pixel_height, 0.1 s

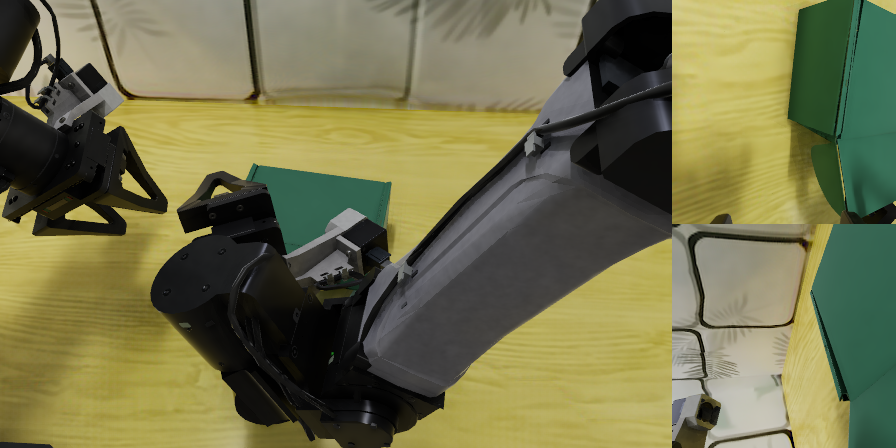R -89 400 355, -28 22 93, 13 97 -19, 90. L -184 407 379, 57 81 16, 82 -57 -5, 52. Camera 514, 0 75 67, 100 0 0

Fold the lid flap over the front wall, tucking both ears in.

R237227112499498496499 L134211107500500500501
